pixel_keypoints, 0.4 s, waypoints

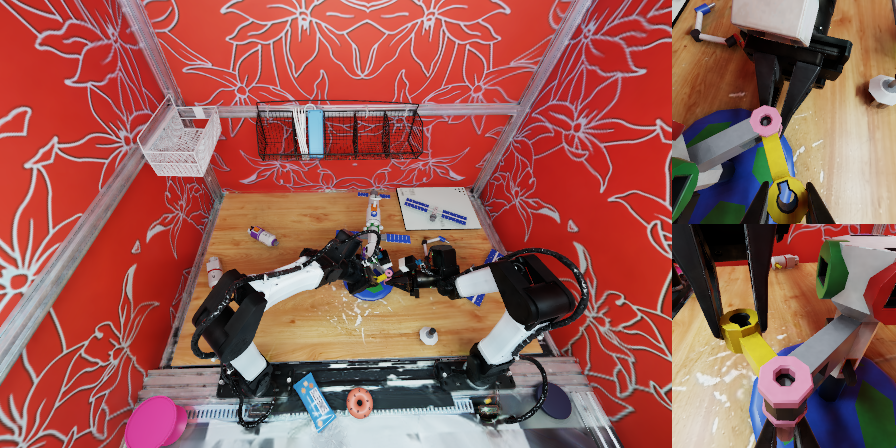R 171 181 871, -96 10 26, 9 -76 64, 13. L 112 170 819, 70 35 62, 18 76 -63, 25. Camera 863, 1 -64 -77

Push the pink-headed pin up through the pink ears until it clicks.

R592580495553587501553578491 L510569500538588510536579491
